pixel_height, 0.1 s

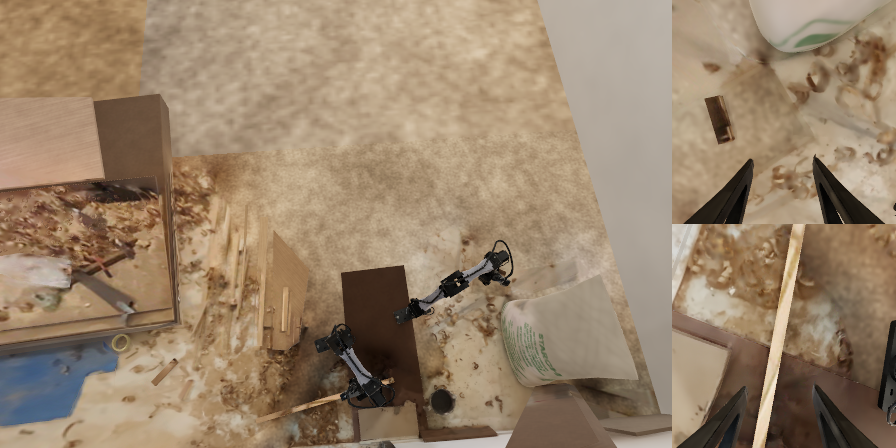R 91 2317 -49, -36 92 -14, -44 -4 90, 62. L 818 2322 504, 24 93 -27, -63 -6 -77, 58. Camera 2440, 0 94 33, 100 0 0

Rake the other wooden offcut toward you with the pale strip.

R354389106496520503501 L496269135495480486501
